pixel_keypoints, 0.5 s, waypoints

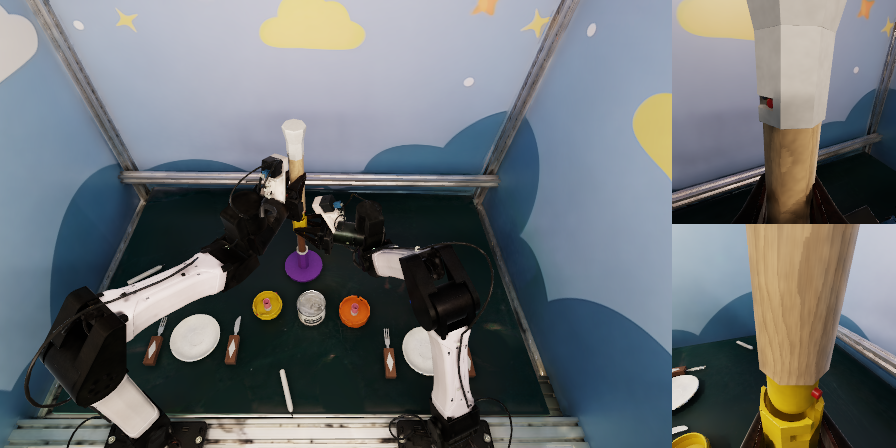R -88 4 895, -97 -18 18, 25 -74 63, 33. L -87 -103 770, 39 -75 54, 92 32 -23, 31. Camera 885, 2 -64 -77

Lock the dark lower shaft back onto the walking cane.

R511515500464507512467498489 L433492506465435511456431502
